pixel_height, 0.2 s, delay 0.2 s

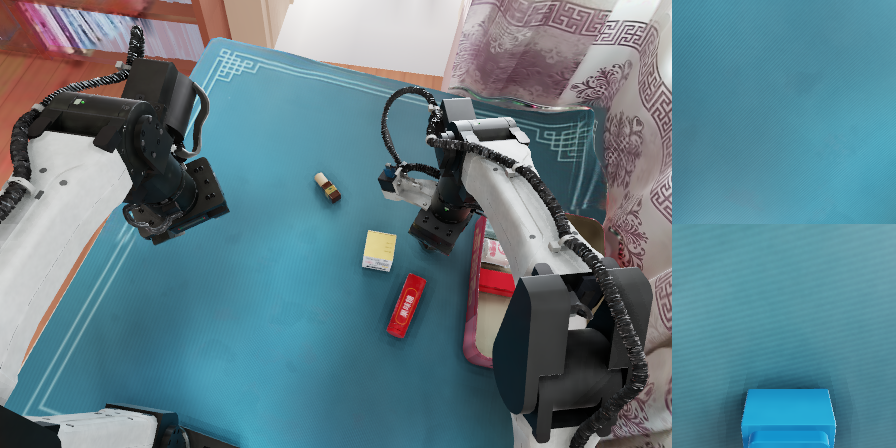R 166 668 295, 0 100 -1, 55 0 83, 64. L -186 545 259, 2 99 14, 90 -8 43, 50. Camera 699, 0 91 42, 100 0 0

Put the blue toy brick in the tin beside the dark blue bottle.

R436234022501500500499 L198219154500500500499
